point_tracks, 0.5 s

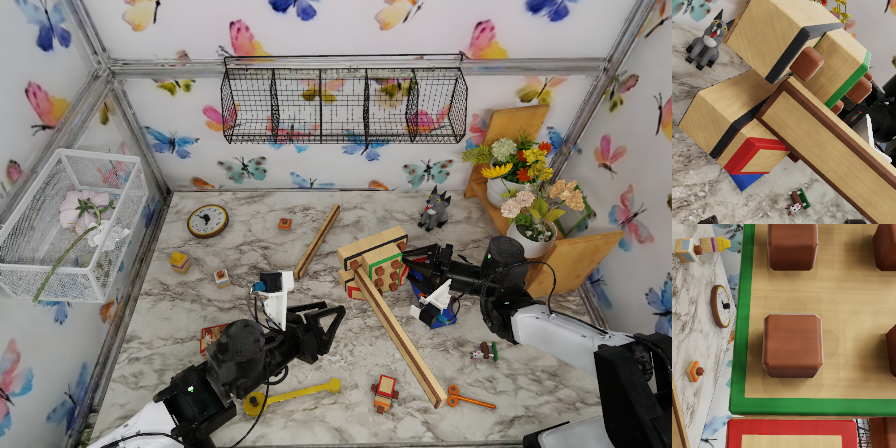R 127 74 775, -94 -22 27, -4 -71 -70, 31. L -12 145 672, 72 -41 56, 60 -5 -80, 49. Camera 867, 0 -65 -76
0: (463.9, 277.6, 0.743)
1: (399.9, 270.3, 0.793)
2: (401.9, 253.4, 0.757)
10: (271.8, 352.2, 0.604)
11: (341.6, 312.8, 0.644)
12: (317.6, 307.5, 0.699)

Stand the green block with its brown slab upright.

0: (456.7, 272.2, 0.751)
1: (396.8, 264.0, 0.813)
2: (396.9, 249.9, 0.794)
10: (261.9, 366.7, 0.583)
11: (330.1, 329.7, 0.650)
12: (298.0, 306.8, 0.678)
